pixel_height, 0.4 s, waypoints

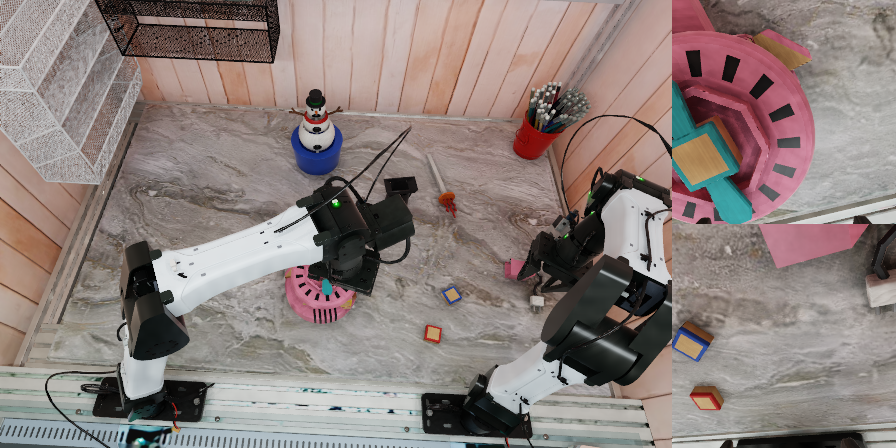R 390 726 301, -25 96 -13, 88 17 -45, 47. L 30 681 286, 6 99 14, 95 -2 -31, 60. Camera 853, 2 86 50, 100 -2 0

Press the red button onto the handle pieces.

R562277123509467476501 L390296141502587492501
